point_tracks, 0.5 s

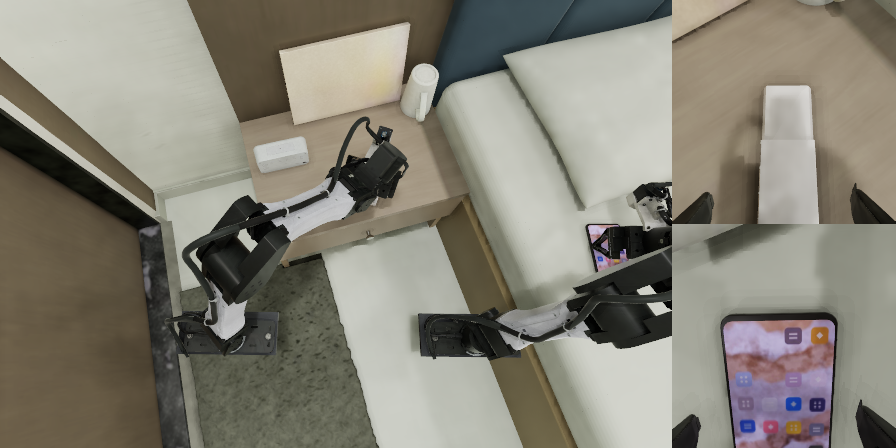R 603 46 780, -2 11 99, 100 2 1, 91. L 91 -130 889, 21 -36 91, 94 32 -9, 80. Camera 881, 0 -33 -95
0: (672.0, 242.4, 0.661)
1: (593.9, 245.2, 0.779)
2: (645.6, 246.0, 0.781)
10: (366.9, 182.9, 0.780)
11: (393.4, 176.6, 0.884)
12: (353.9, 163.9, 0.894)

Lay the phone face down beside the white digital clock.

0: (670.3, 242.6, 0.667)
1: (592.5, 245.1, 0.785)
2: (643.8, 246.8, 0.787)
10: (366.7, 183.2, 0.782)
11: (393.0, 177.0, 0.886)
12: (353.6, 164.3, 0.895)
